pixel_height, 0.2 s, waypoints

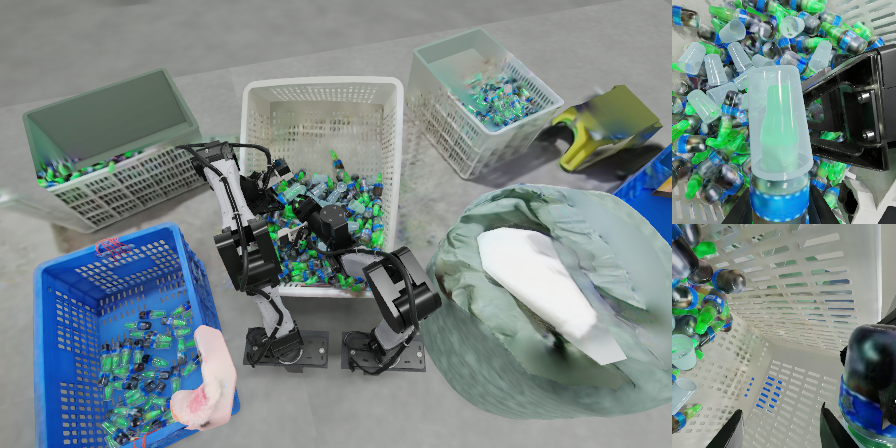R -93 813 544, -61 15 78, -37 -92 -11, 44. L -141 785 517, 60 78 19, 43 -10 -90, 31. Camera 1304, 2 87 50, 100 -2 0

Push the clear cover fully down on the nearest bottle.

R301192514507511508501 L278202520502500500498
